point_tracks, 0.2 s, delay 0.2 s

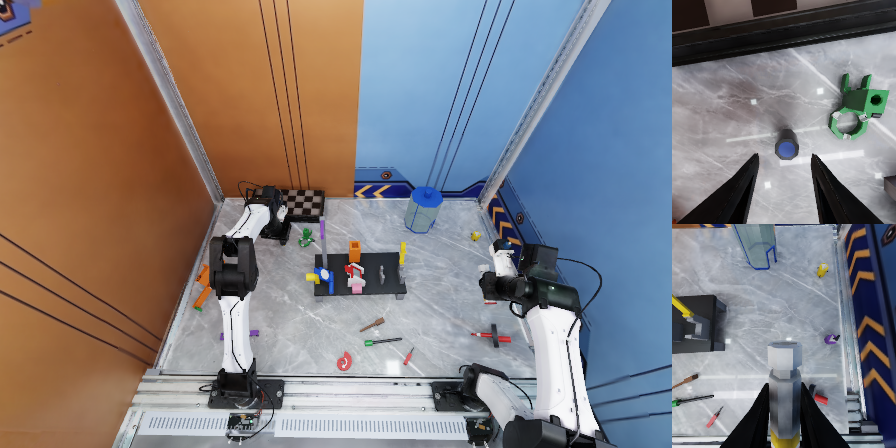R 414 161 759, 3 11 99, 100 1 -3, 28. L -211 50 1054, 6 42 91, 98 13 -12, 54. Camera 897, -1 -64 -77
0: (515.4, 288.9, 0.640)
1: (479.5, 283.2, 0.760)
2: (497.3, 283.5, 0.758)
10: (271.6, 224.0, 0.946)
11: (289.4, 238.6, 1.050)
12: (270.6, 235.9, 1.059)

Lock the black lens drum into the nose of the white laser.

0: (515.3, 288.8, 0.640)
1: (484.6, 283.3, 0.759)
2: (492.1, 283.4, 0.759)
10: (273.4, 227.0, 0.963)
11: (290.6, 241.2, 1.067)
12: (272.3, 238.2, 1.076)
